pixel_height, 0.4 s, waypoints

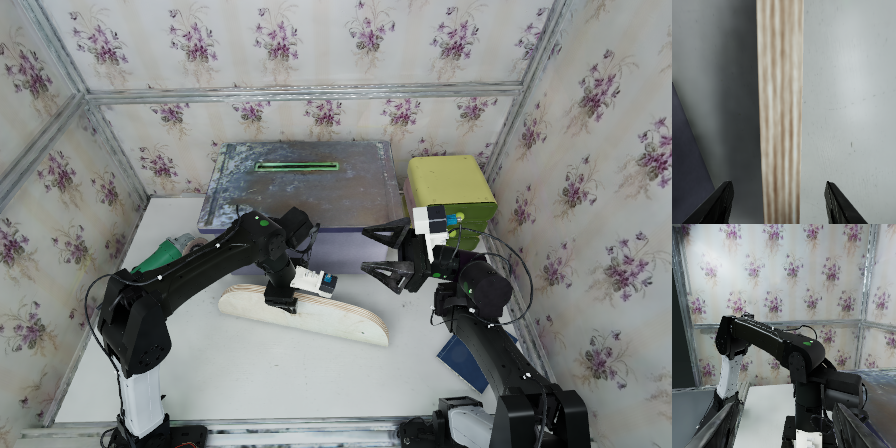R 54 473 348, -98 -21 7, 7 1 100, 67. L -95 740 405, 22 98 -4, -21 0 -98, 66. Camera 887, 0 76 65, 100 0 0

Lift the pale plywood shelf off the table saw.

R370249413500500500499 L299308104499500501460
